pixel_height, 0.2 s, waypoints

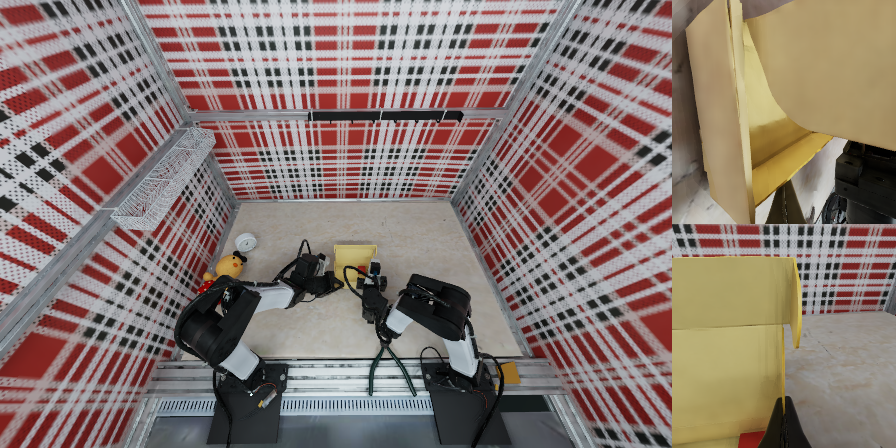R 129 708 386, 12 4 99, 99 0 -12, 2. L 13 750 327, 78 58 25, 60 -80 0, 0. Camera 799, 0 77 64, 100 1 0

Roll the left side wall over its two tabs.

R372264084495498498498 L340284049501499500500
